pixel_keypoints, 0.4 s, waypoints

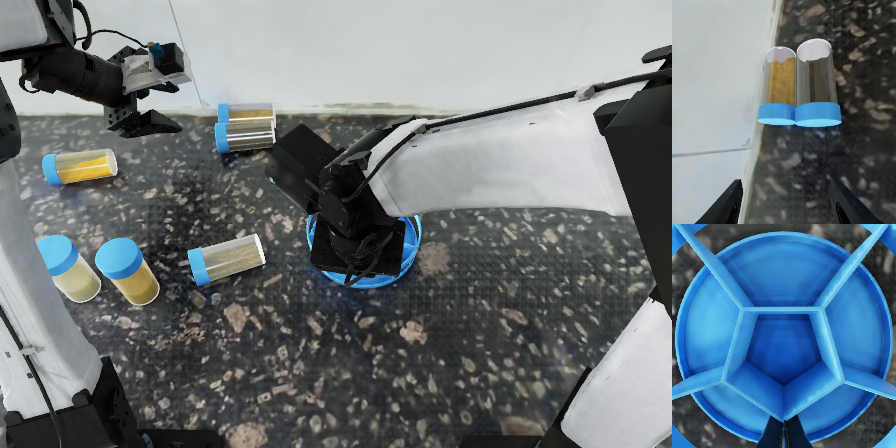R 31 48 610, 6 31 95, 99 13 -11, 2. L -248 -176 704, 56 10 82, 14 97 -22, 65. Camera 547, -1 -59 -81

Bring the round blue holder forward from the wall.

R523513498519549499532552500 L270287524349363517346292515
